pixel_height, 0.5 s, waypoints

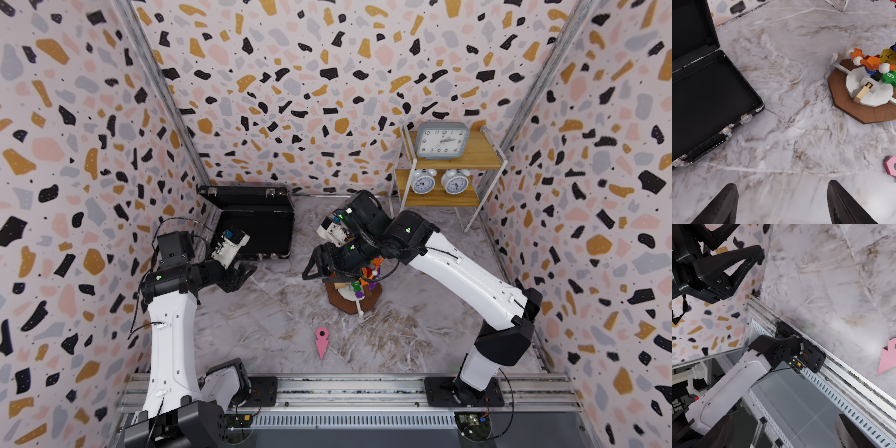R -30 559 306, -72 69 -11, 65 71 26, 60. L -227 637 386, 46 64 62, 80 1 -60, 58. Camera 879, 2 77 64, 100 -2 0

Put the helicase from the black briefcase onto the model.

R310281294491506492501 L245264240499500500501
